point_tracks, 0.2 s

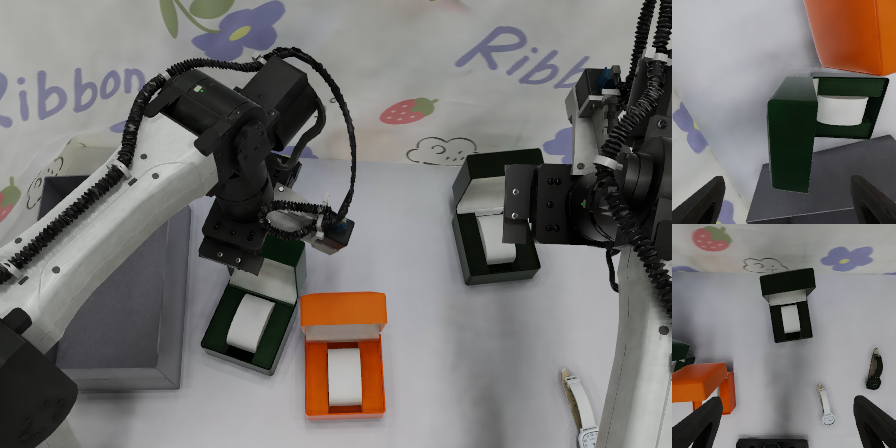R 216 -15 589, 1 -1 100, 100 4 -1, 94. L -90 6 724, 3 37 93, -32 88 -34, 90. Camera 826, 0 -44 -90
0: (617.6, 205.6, 0.469)
1: (501.5, 206.0, 0.589)
2: (620.5, 210.4, 0.588)
10: (242.0, 185.2, 0.613)
11: (242.5, 271.4, 0.705)
12: (276.4, 188.9, 0.743)

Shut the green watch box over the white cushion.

10: (241.5, 186.8, 0.612)
11: (240.3, 273.9, 0.703)
12: (274.8, 192.4, 0.742)
